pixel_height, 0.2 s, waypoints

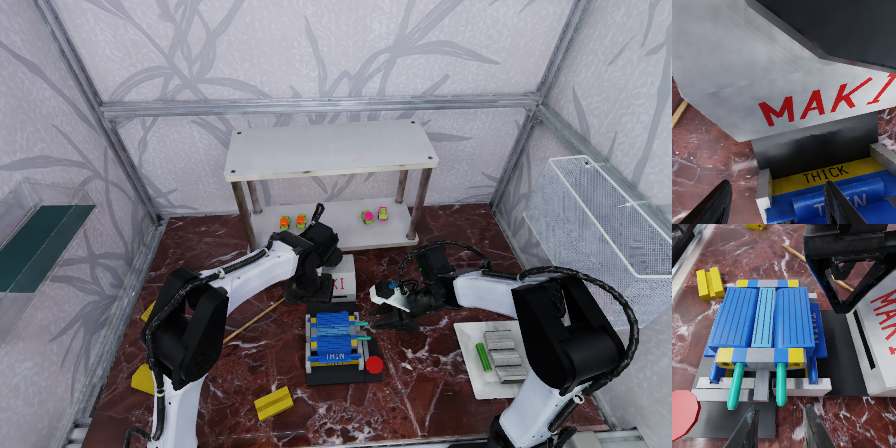R 90 737 405, -84 54 -5, -5 1 100, 27. L -57 748 464, 10 98 18, 99 -7 -14, 61. Camera 828, 0 72 70, 100 0 0

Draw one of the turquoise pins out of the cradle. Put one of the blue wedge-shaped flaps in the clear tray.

R375319091500500500499 L325299106501475509522
